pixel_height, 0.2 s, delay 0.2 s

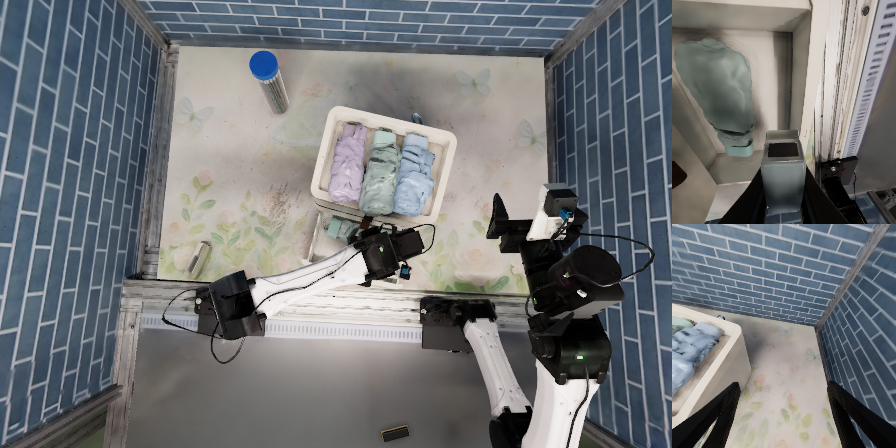R 331 570 107, 6 41 91, 98 -17 1, 88. L 39 797 -6, -11 99 -8, -22 -10 -97, 27. Camera 926, -1 99 11, 100 1 0

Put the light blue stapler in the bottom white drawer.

R526200356500500500501 L369266125497496501473
